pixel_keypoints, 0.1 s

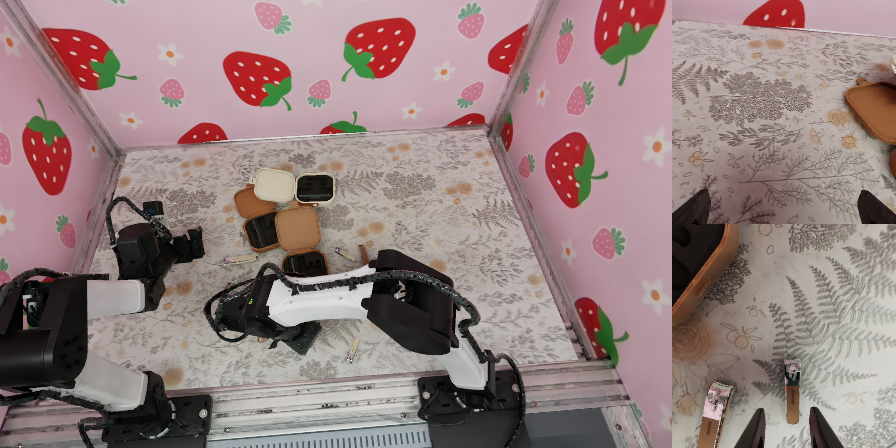R -68 223 823, 19 33 92, 80 49 -34, 30. L -369 21 920, -1 -45 89, 99 -11 -4, 92. Camera 849, -2 -56 -83

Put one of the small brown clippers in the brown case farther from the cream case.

R453651518462650514478667517
